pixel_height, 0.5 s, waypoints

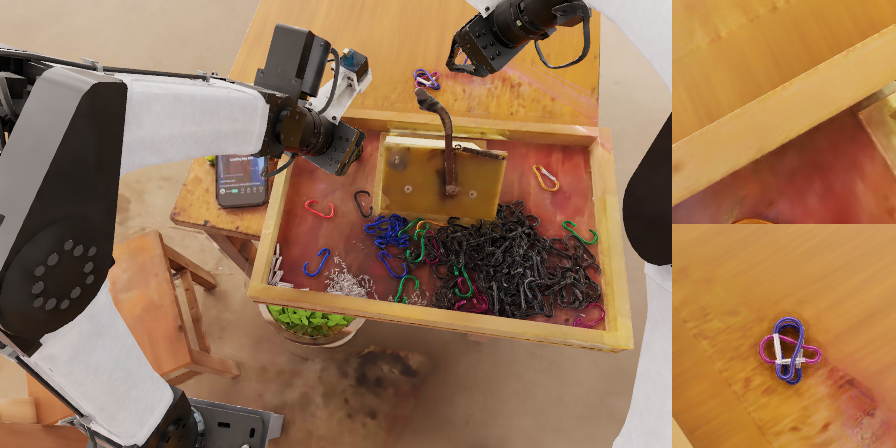R 142 469 456, -38 85 37, 71 1 71, 46. L -36 544 369, 34 85 41, 79 -1 -62, 57. Camera 558, -7 91 40, 100 8 0

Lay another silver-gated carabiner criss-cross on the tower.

R445051065504502505499 L341145011499500501501
